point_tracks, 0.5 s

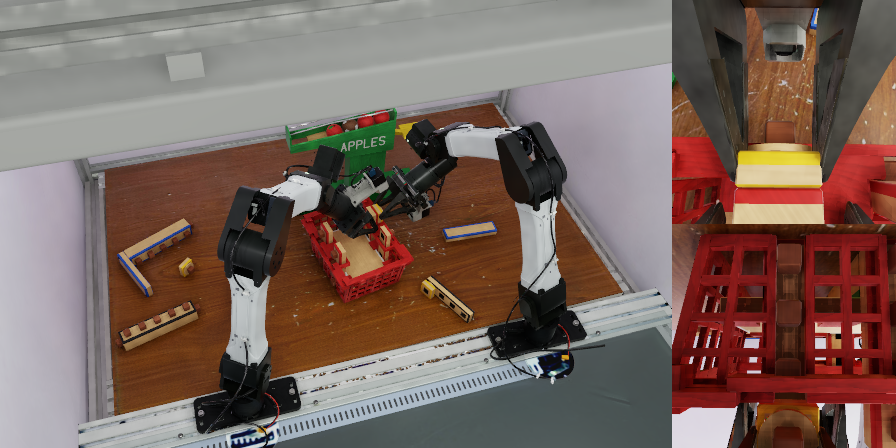R 101 -32 1440, -78 61 10, 44 66 -61, 31. L 67 -10 1437, 62 27 74, 46 64 -62, 60. Camera 1164, 1 -67 -74
0: (423.8, 176.3, 1.428)
1: (375.6, 202.4, 1.455)
2: (386.6, 217.1, 1.425)
10: (332.8, 203.7, 1.348)
11: (375.1, 231.2, 1.412)
12: (357.8, 208.5, 1.461)

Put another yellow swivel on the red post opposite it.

0: (424.7, 175.6, 1.428)
1: (377.6, 203.1, 1.454)
2: (386.3, 215.0, 1.429)
10: (318.8, 190.8, 1.308)
11: (362.9, 218.5, 1.375)
12: (343.8, 195.1, 1.424)
